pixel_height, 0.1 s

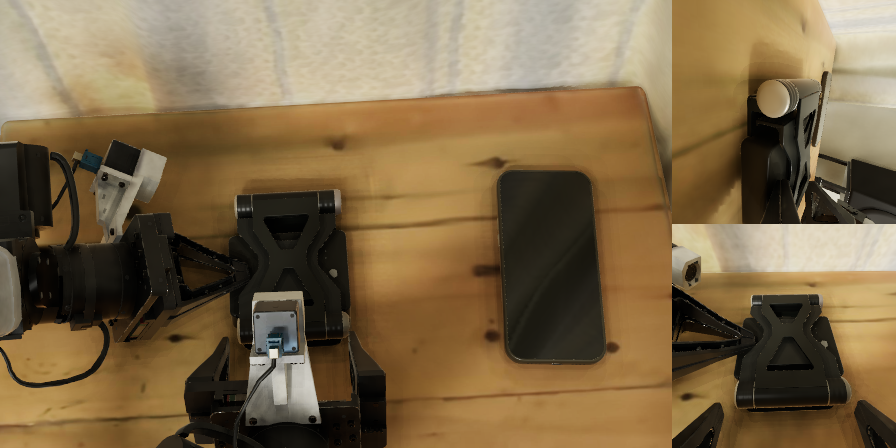R -36 772 219, -3 49 87, 100 -1 4, 95. L -81 777 283, 87 44 22, 43 -90 10, 0. Camera 807, 0 92 39, 100 0 0

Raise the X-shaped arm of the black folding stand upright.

R293343031500500500500 L229282015497498505500
